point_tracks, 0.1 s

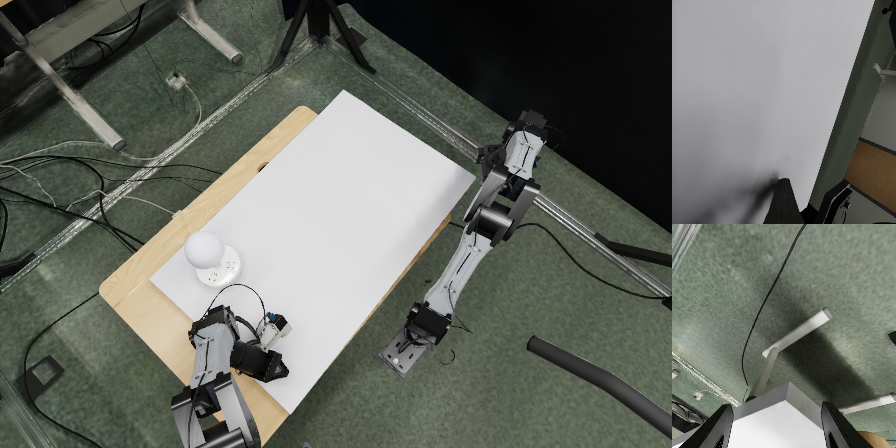R 415 -144 1165, -13 19 97, 10 98 -18, 63. L -122 350 967, 64 49 60, 69 -2 -72, 0. Camera 1042, 0 -38 -92
0: (504.5, 158.7, 1.048)
1: (479.7, 159.2, 1.172)
2: (484.4, 187.2, 1.157)
10: (245.1, 357.5, 0.895)
11: (286.7, 373.3, 0.960)
12: (281.6, 371.3, 0.974)

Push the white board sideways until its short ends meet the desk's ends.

0: (502.1, 157.8, 1.061)
1: (482.3, 162.3, 1.188)
2: (487.7, 189.4, 1.165)
10: (244.8, 356.8, 0.894)
11: (286.8, 372.0, 0.960)
12: (281.7, 369.9, 0.974)
